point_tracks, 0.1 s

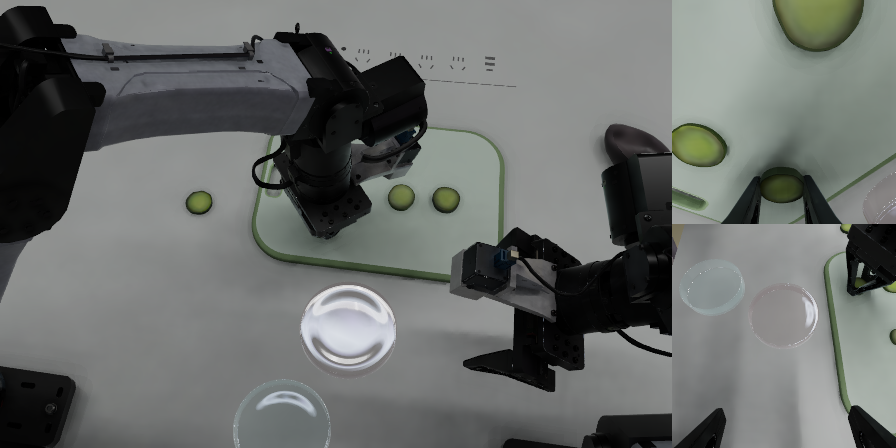R 138 89 653, -68 24 70, 14 -89 44, 89. L -15 -4 785, -1 45 89, 49 78 -39, 31. Camera 723, -1 -45 -89
0: (598.4, 296.8, 0.569)
1: (477.2, 373.4, 0.629)
2: (482.5, 264.9, 0.677)
10: (322.2, 165.0, 0.678)
11: (333.5, 237.7, 0.776)
12: (312.0, 203.2, 0.795)

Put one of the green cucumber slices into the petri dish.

0: (598.2, 297.0, 0.569)
1: (477.1, 373.9, 0.629)
2: (482.6, 264.7, 0.677)
10: (320.5, 146.7, 0.649)
11: (333.5, 224.6, 0.746)
12: (311.2, 189.3, 0.766)
